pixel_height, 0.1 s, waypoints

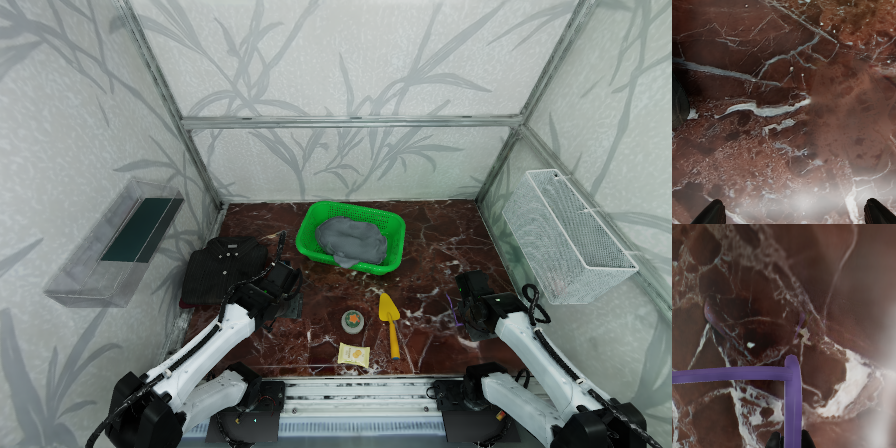R 390 800 296, 29 93 24, 18 20 -96, 5. L -153 767 341, 4 90 43, 100 0 -8, 69. Camera 885, -1 77 64, 100 1 0

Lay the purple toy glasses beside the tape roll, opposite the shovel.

R454319093500480504495 L272305117499507501501
